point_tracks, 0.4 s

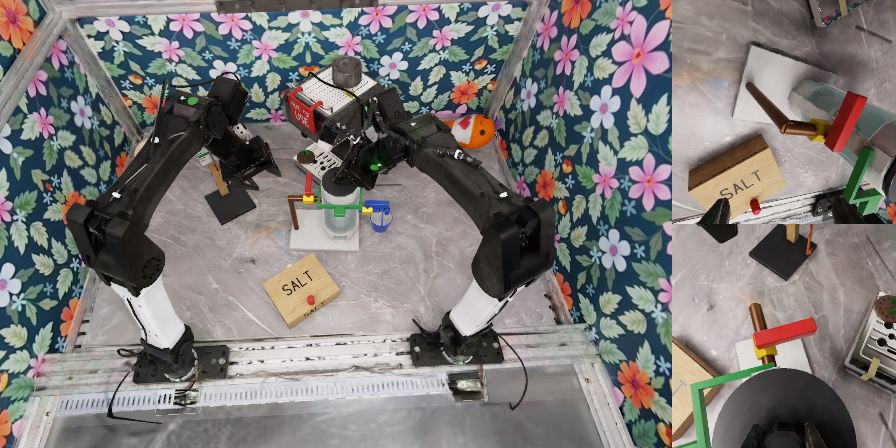R 11 -105 815, -63 23 74, 30 -81 51, 20. L -154 -99 814, 40 37 84, 87 -45 -21, 55. Camera 875, -1 -53 -85
0: (380.1, 155.8, 0.726)
1: (338.3, 182.9, 0.805)
2: (343.6, 169.2, 0.826)
10: (231.0, 149.5, 0.713)
11: (280.1, 170.7, 0.806)
12: (251.8, 187.1, 0.822)

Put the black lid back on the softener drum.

0: (380.5, 158.3, 0.729)
1: (339.6, 182.1, 0.812)
2: (343.0, 173.4, 0.825)
10: (231.1, 149.6, 0.714)
11: (280.4, 170.7, 0.806)
12: (251.6, 187.4, 0.822)
